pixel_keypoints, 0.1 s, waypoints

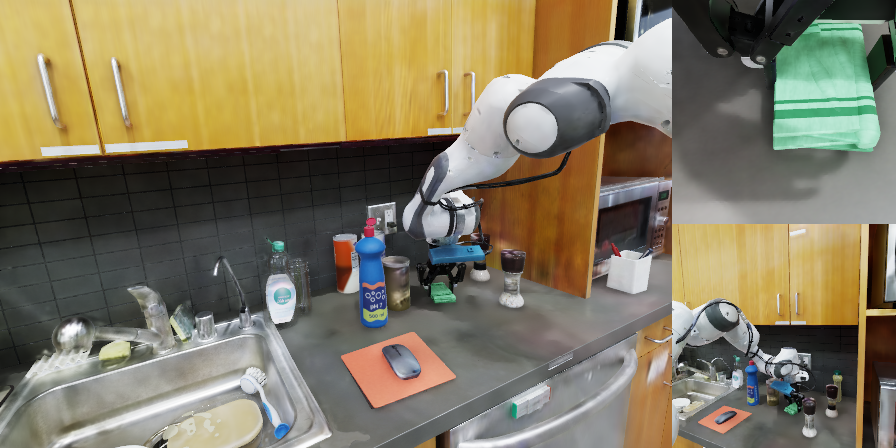R 313 207 980, 6 94 33, 100 -7 1, 62. Camera 441, -8 -97 -21

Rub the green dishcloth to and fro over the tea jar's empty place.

R599537568591589566603587567
